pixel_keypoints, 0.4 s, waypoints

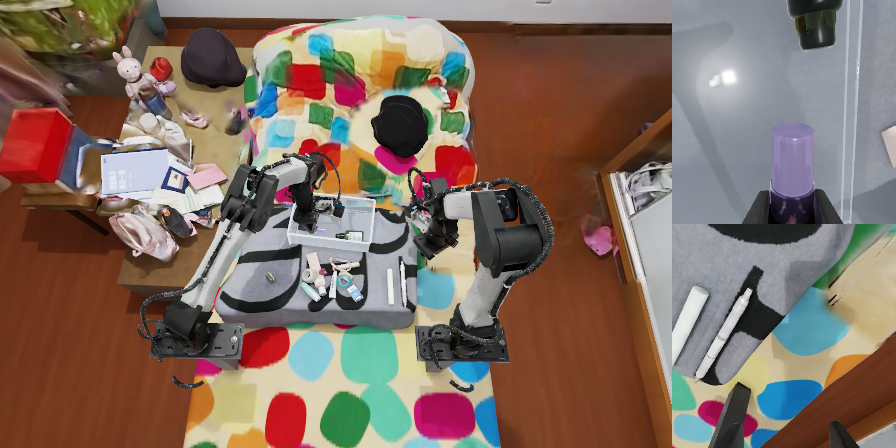R 258 74 1089, 1 48 88, 83 -49 26, 46. L -74 11 1245, 16 71 69, -19 70 -68, 23. Camera 1132, -1 -47 -88

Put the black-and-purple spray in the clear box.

R603510500583550499603530501 L470466500476513504477507492
